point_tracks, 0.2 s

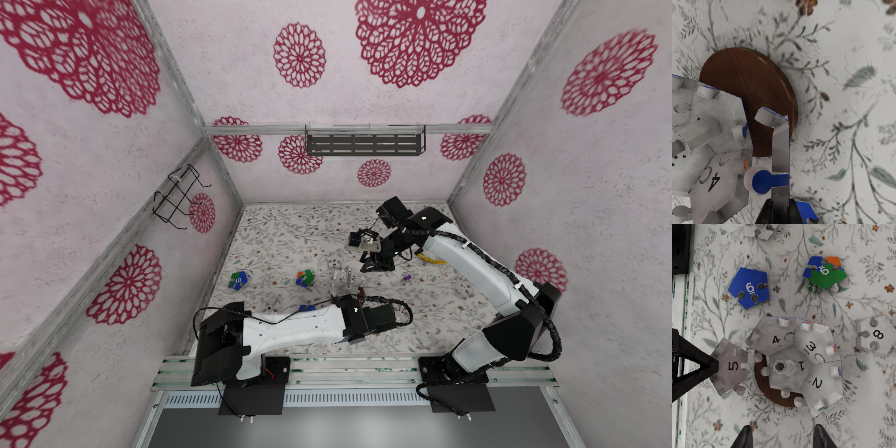R 85 126 625, -58 57 57, 2 -70 72, 34. L 41 289 655, 0 24 97, -4 97 -24, 8. Camera 799, 0 -64 -77
0: (392.9, 245.0, 0.556)
1: (364.4, 272.7, 0.606)
2: (363.1, 258.0, 0.644)
10: (351.5, 322.6, 0.538)
11: (348.7, 318.8, 0.651)
12: (348.8, 309.3, 0.658)

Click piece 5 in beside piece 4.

0: (388.5, 246.0, 0.559)
1: (363.1, 274.6, 0.612)
2: (360.3, 259.3, 0.648)
10: (351.5, 322.6, 0.538)
11: (348.7, 317.4, 0.652)
12: (348.8, 310.7, 0.657)
